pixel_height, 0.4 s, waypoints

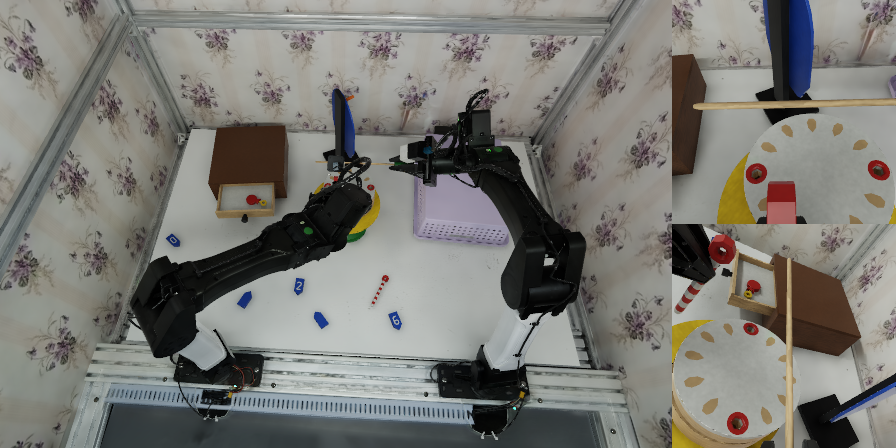R 130 690 559, -90 36 23, 5 -45 89, 11. L -7 705 499, 5 44 90, 100 2 -6, 7. Camera 950, -1 86 50, 100 1 0

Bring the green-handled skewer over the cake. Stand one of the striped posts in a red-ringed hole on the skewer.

R396164262501501500489 L331181258513505495493
